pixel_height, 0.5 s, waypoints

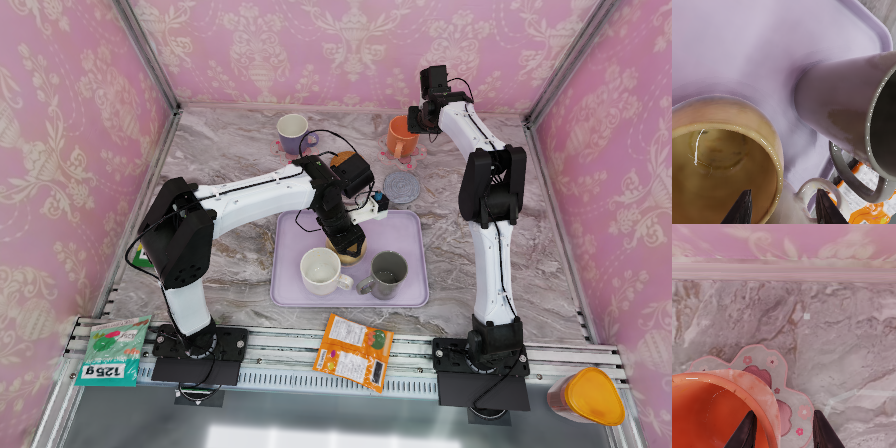R 242 746 747, 4 81 59, 100 -2 -4, 34. L 33 726 354, 33 94 -14, 43 -28 -86, 39. Camera 841, 0 87 49, 100 0 0

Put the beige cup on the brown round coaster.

R426115159499498502501 L356253077500499499501
